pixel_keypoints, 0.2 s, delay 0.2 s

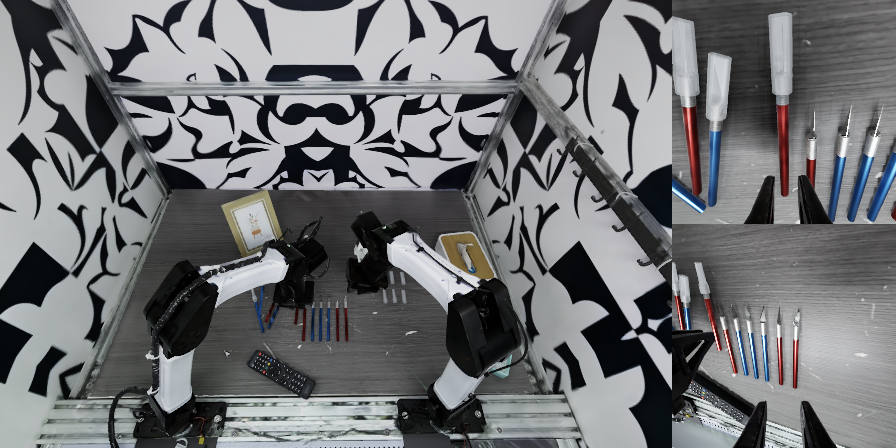R 50 171 844, -33 62 72, 94 21 25, 23. L -110 229 903, -2 63 78, 100 5 -2, 19. Camera 885, 1 -63 -78

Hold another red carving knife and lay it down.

R538560491508592490526597495 L456592505469623504452622504
